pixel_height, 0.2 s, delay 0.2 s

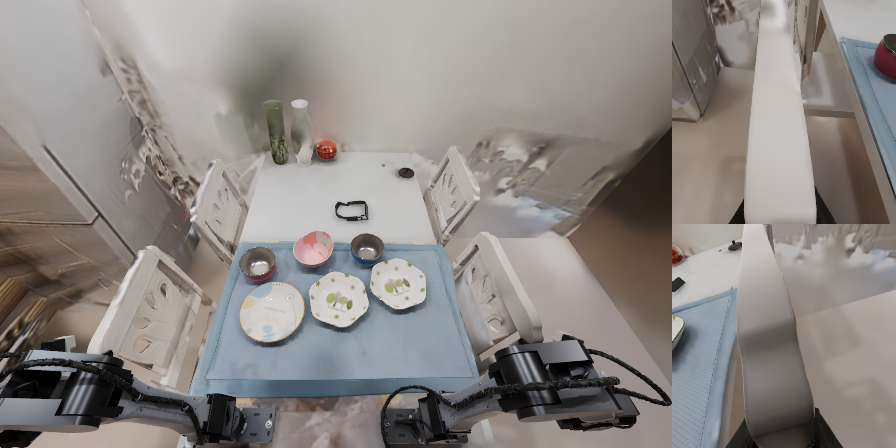R 511 765 282, 4 34 94, 96 25 -13, 32. L -563 741 242, 8 45 89, 98 -18 0, 28. Camera 870, 1 73 68, 100 -1 0

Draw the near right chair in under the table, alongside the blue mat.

R529344105500500499468 L134355126501508492472
